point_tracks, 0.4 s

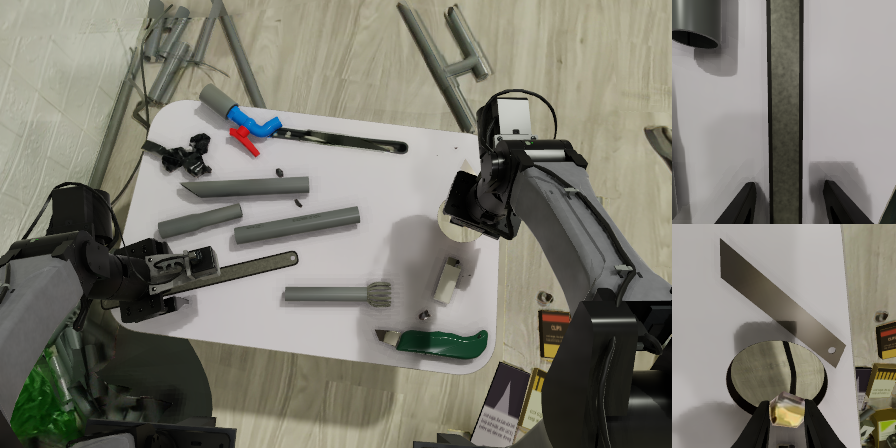R 206 -9 760, 2 21 98, 93 35 -9, 26. L -237 92 743, 33 19 92, 24 93 -27, 51. Camera 759, 0 -25 -97
0: (493.9, 197.8, 0.642)
1: (456.5, 212.8, 0.762)
2: (485.0, 223.3, 0.758)
10: (118.7, 278.4, 0.633)
11: (181.5, 308.4, 0.734)
12: (174.4, 262.6, 0.753)

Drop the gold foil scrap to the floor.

0: (497.1, 194.9, 0.636)
1: (454.1, 207.0, 0.757)
2: (494.2, 222.0, 0.751)
10: (119.9, 279.9, 0.636)
11: (182.0, 308.3, 0.738)
12: (174.6, 262.2, 0.756)
